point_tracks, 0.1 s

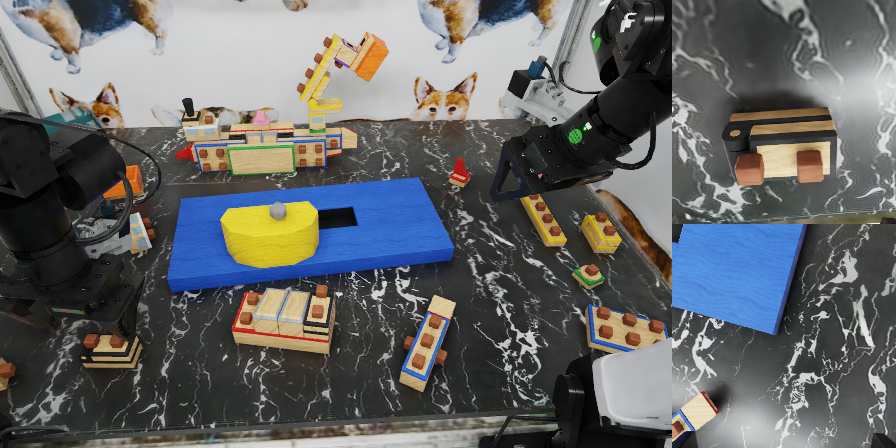R 236 -45 542, -30 43 85, 90 -17 41, 79. L -288 119 505, 0 77 63, 99 7 -8, 88. Camera 505, 0 -74 -67
0: (602.0, 129.1, 0.440)
1: (493.8, 193.5, 0.522)
2: (550.3, 182.7, 0.562)
10: (48.0, 250.6, 0.429)
11: (135.1, 329.6, 0.501)
12: (47.4, 321.5, 0.510)

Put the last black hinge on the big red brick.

0: (602.0, 129.2, 0.440)
1: (493.5, 193.6, 0.522)
2: (550.6, 182.7, 0.562)
10: (50.9, 256.5, 0.436)
11: (138.8, 330.0, 0.511)
12: (50.1, 324.4, 0.517)
